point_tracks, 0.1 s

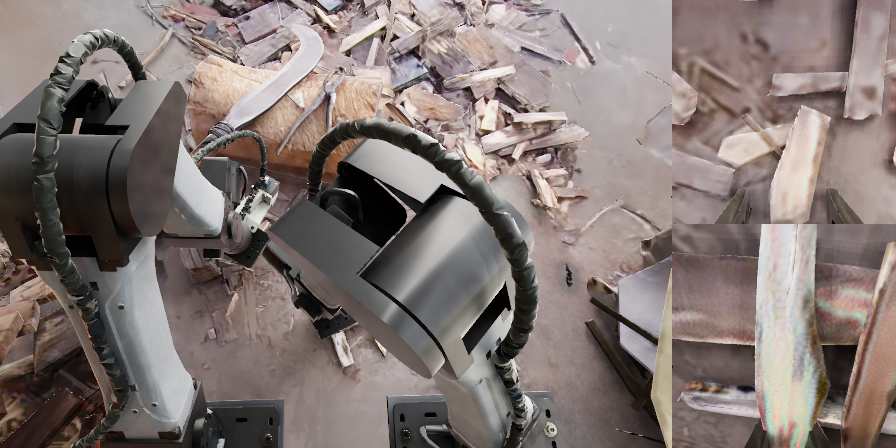R -20 142 698, -7 31 95, 43 86 -25, 22. L -164 31 743, 2 12 99, 86 51 -8, 45. Camera 725, 2 -36 -93
0: (327.5, 296.4, 0.584)
1: (319.1, 295.3, 0.703)
2: (329.5, 317.6, 0.692)
10: (228.5, 234.7, 0.624)
11: (261.9, 249.9, 0.741)
12: (231.9, 231.8, 0.746)

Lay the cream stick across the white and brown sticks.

0: (327.4, 296.3, 0.584)
1: (317.9, 291.7, 0.705)
2: (331.6, 321.0, 0.691)
10: (228.0, 235.4, 0.624)
11: (251.1, 244.8, 0.743)
12: (242.0, 239.2, 0.744)
